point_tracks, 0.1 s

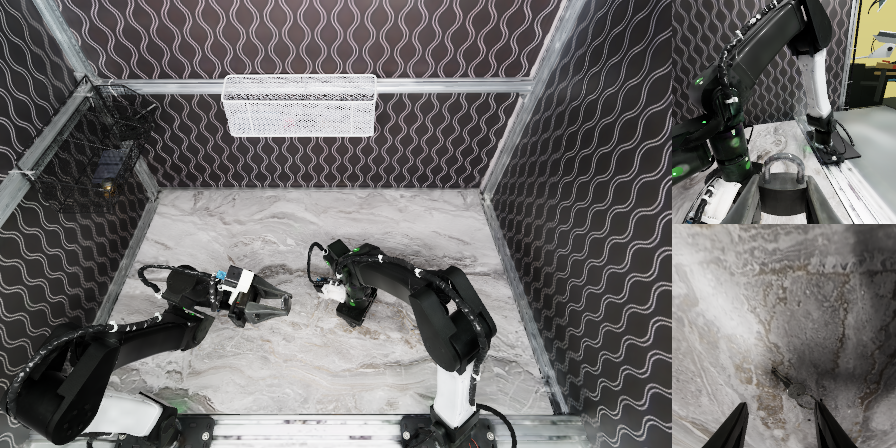R 52 236 907, 2 65 76, 48 -68 56, 48. L -107 160 702, 98 10 -16, -17 80 -57, 32. Camera 892, 0 -63 -78
0: (357.6, 292.2, 0.815)
1: (350.2, 326.4, 0.888)
2: (361.9, 304.8, 0.926)
10: (226.5, 296.1, 0.721)
11: (279.1, 316.4, 0.687)
12: (285.8, 292.1, 0.717)

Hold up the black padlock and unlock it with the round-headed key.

0: (361.6, 292.0, 0.814)
1: (360.7, 327.9, 0.884)
2: (358.8, 301.8, 0.930)
10: (226.5, 296.1, 0.721)
11: (281.2, 308.7, 0.696)
12: (283.8, 299.3, 0.708)
